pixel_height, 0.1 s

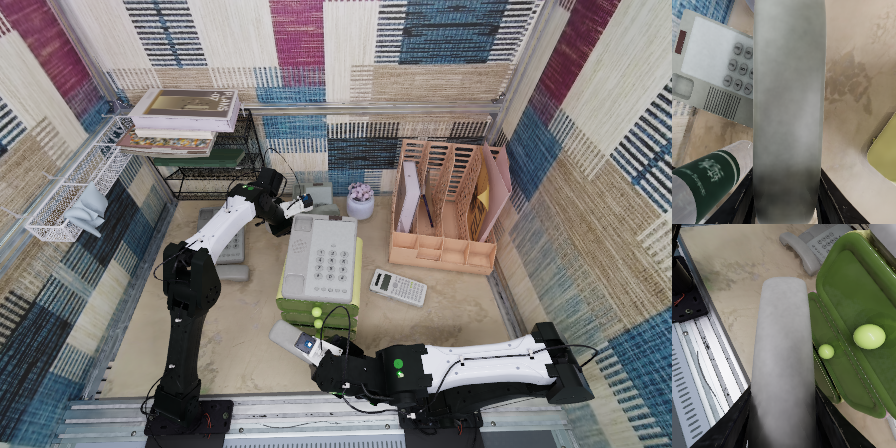R -39 722 219, -57 67 47, 49 -18 86, 52. L -152 770 637, 31 89 35, 41 21 -89, 48. Camera 896, 0 77 64, 100 1 0

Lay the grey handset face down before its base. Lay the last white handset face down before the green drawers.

R318360156497483503459 L292234091491514504455
